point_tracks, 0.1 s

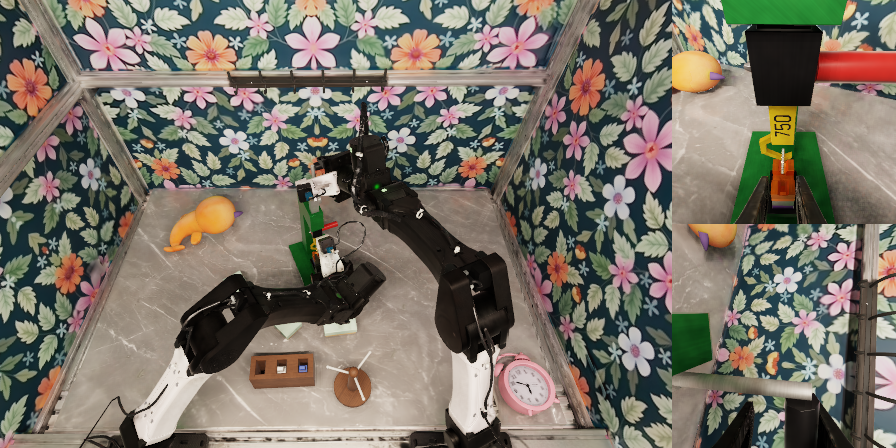R -29 -130 871, -57 -34 74, -16 -85 -51, 40. L -36 83 950, -36 -54 76, 93 -30 23, 20. Camera 885, -1 -64 -77
0: (355.1, 181.3, 0.782)
1: (325.8, 179.6, 0.886)
2: (321.3, 155.9, 0.856)
10: (339.1, 288.5, 0.859)
11: (329.1, 254.4, 0.955)
12: (314.4, 259.4, 0.946)

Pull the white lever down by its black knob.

0: (364.1, 181.9, 0.752)
1: (333.0, 179.0, 0.856)
2: (328.9, 154.3, 0.825)
10: (337.9, 285.0, 0.870)
11: (327.8, 252.0, 0.966)
12: (313.7, 256.7, 0.957)
